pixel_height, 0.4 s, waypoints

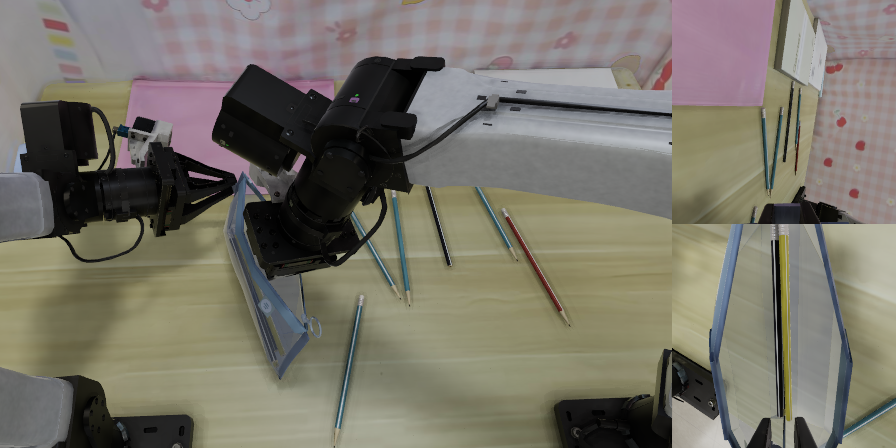R -55 469 215, -36 93 -8, 87 37 34, 15. L -134 496 344, 85 38 38, 34 -93 17, 16. Camera 596, 1 87 50, 100 -1 0

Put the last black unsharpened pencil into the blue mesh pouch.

R326230161514507498501 L225184100500500500484
